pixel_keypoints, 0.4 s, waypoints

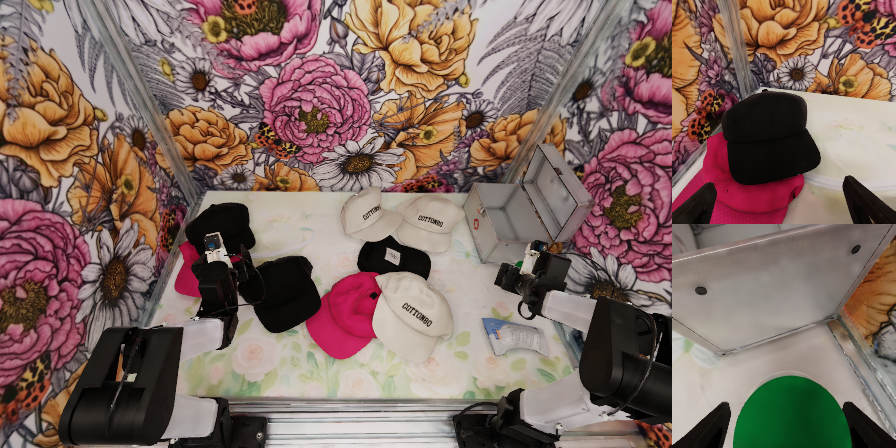R 510 148 833, 28 -7 96, 92 30 -25, 80. L -297 77 782, -30 -57 77, 95 -22 21, 93. Camera 795, 0 -64 -76

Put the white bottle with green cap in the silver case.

R695593500659565501701584499 L389592500
